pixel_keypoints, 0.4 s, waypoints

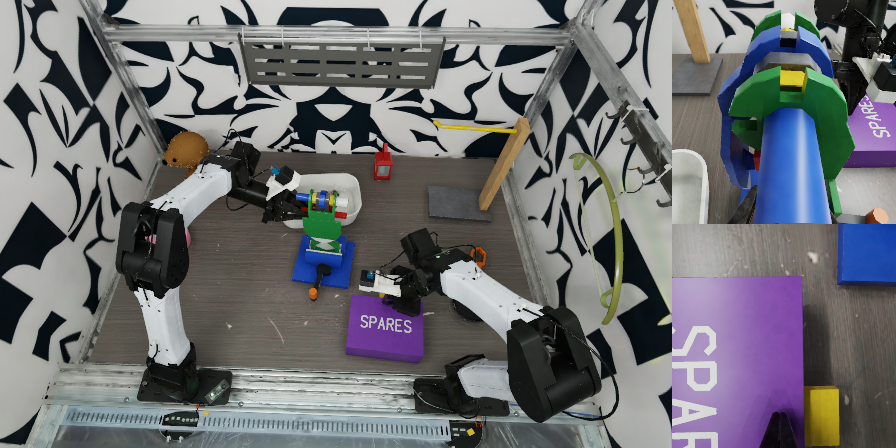R 122 183 904, -43 45 78, 14 -83 55, 0. L -71 -31 891, 93 33 18, -18 80 -57, 26. Camera 925, 0 -57 -82

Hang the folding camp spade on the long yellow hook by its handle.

R581594503552626501552614502 L419453496467489501470469496
